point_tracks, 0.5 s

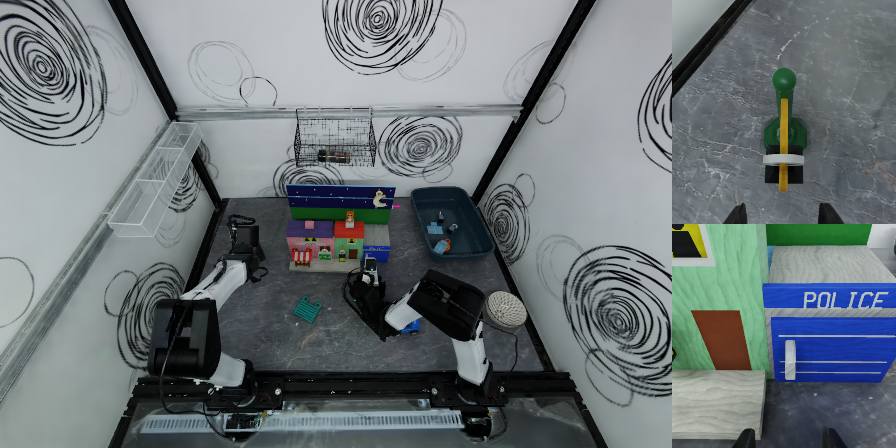R 108 168 949, 3 -53 85, 100 2 -2, 35. L -304 98 916, -36 -3 93, 87 -38 32, 36. Camera 890, 0 -64 -77
0: (369.9, 298.9, 0.847)
1: (359.3, 272.3, 0.949)
2: (375.2, 272.7, 0.948)
10: (247.3, 258.5, 0.804)
11: (253.2, 249.8, 0.925)
12: (236.9, 256.8, 0.907)

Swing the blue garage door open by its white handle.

0: (369.4, 293.4, 0.873)
1: (359.2, 268.5, 0.976)
2: (374.4, 268.6, 0.975)
10: (247.3, 258.5, 0.804)
11: (253.3, 249.8, 0.925)
12: (236.8, 256.8, 0.907)
